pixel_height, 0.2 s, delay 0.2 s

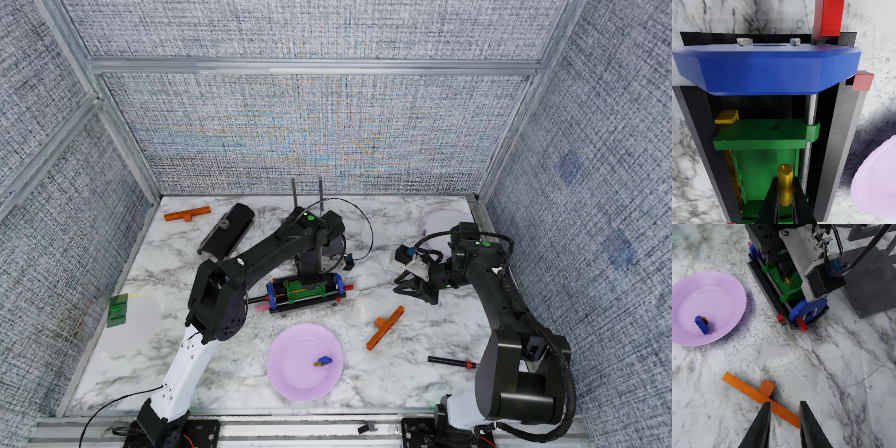R 155 717 415, -73 66 18, 24 0 97, 22. L -64 812 469, -3 100 -3, 25 -2 -97, 8. Camera 887, 0 76 65, 100 -1 0

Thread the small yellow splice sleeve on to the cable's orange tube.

R399285170500500500499 L312282081505501496492
